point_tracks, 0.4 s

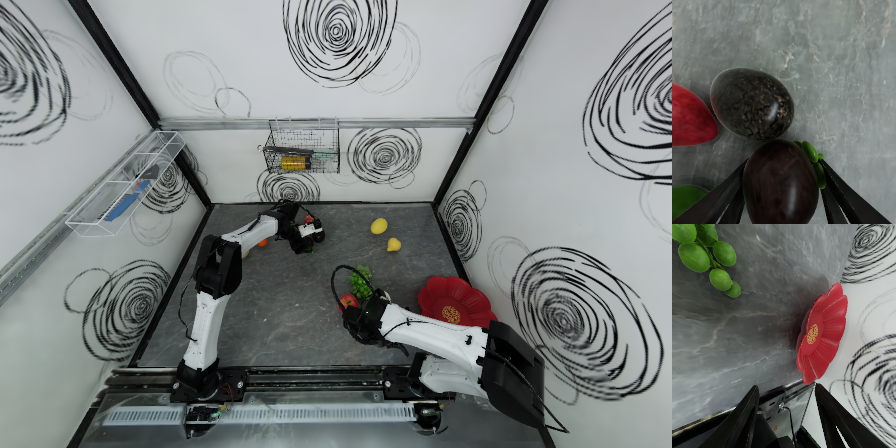R 214 305 661, 60 24 76, 69 -64 -34, 59. L -123 87 933, 44 43 79, 38 70 -60, 63. Camera 799, 0 -64 -77
0: (390.7, 330.2, 0.569)
1: (396.7, 331.4, 0.674)
2: (417.6, 318.8, 0.647)
10: (290.2, 233.1, 0.839)
11: (310.2, 252.0, 0.909)
12: (304.3, 237.2, 0.958)

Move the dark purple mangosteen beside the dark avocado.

0: (394.1, 331.6, 0.559)
1: (402.9, 333.8, 0.660)
2: (423.7, 320.9, 0.631)
10: (282.6, 217.9, 0.761)
11: (303.4, 235.9, 0.843)
12: (300.3, 228.0, 0.868)
